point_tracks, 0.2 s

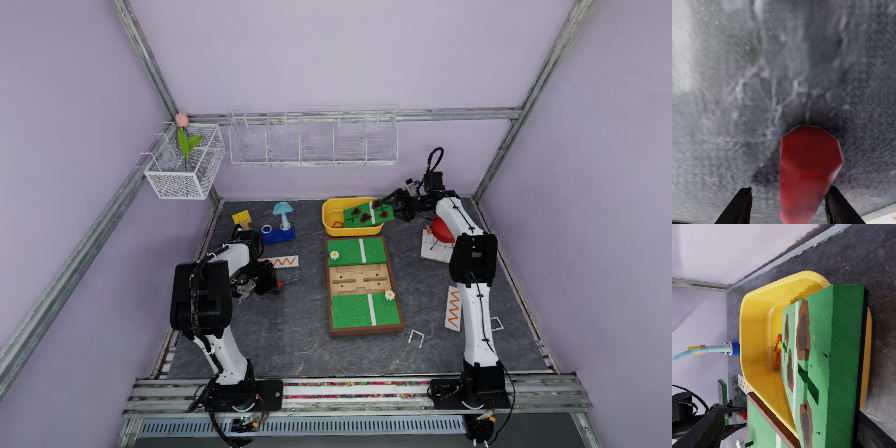R 196 -63 1040, -81 6 58, 52 53 67, 72. L -208 213 942, 32 56 77, -34 -69 64, 45. Camera 877, -1 -64 -77
0: (419.3, 204.0, 0.970)
1: (383.0, 200.2, 1.010)
2: (392.7, 214.1, 1.071)
10: (256.4, 271.5, 0.850)
11: (273.5, 278.6, 0.963)
12: (277.2, 294.5, 0.922)

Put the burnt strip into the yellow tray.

0: (421.0, 204.6, 0.967)
1: (384.6, 201.1, 1.010)
2: (394.9, 214.8, 1.070)
10: (250.0, 265.2, 0.821)
11: (268.5, 272.0, 0.936)
12: (272.2, 288.8, 0.895)
